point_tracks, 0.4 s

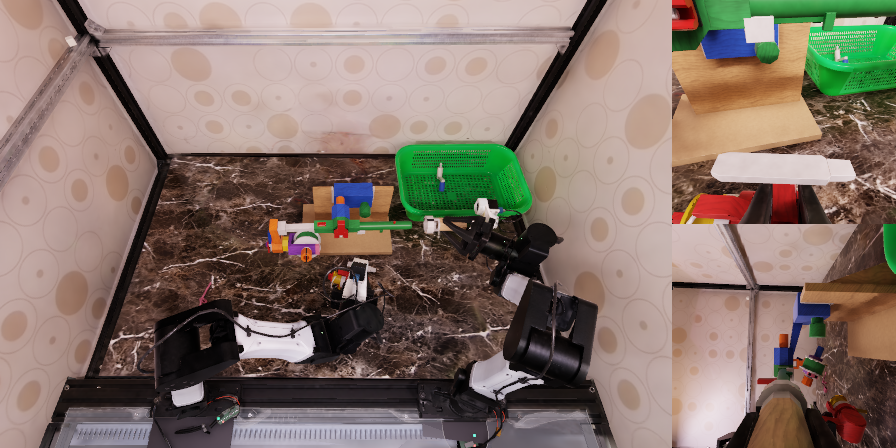R 259 3 825, -87 -41 26, 0 52 85, 29. L 60 124 850, 25 -64 73, 97 19 -16, 15. Camera 912, 0 -53 -85
0: (498.2, 247.4, 0.794)
1: (450.0, 219.7, 0.804)
2: (444.4, 230.6, 0.846)
10: (350.2, 317.1, 0.763)
11: (368.1, 277.3, 0.848)
12: (353.9, 274.2, 0.853)

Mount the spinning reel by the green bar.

0: (498.1, 247.4, 0.794)
1: (448.2, 223.0, 0.817)
2: (446.0, 227.4, 0.834)
10: (371.2, 294.2, 0.777)
11: (375.1, 250.3, 0.854)
12: (366.8, 250.0, 0.856)
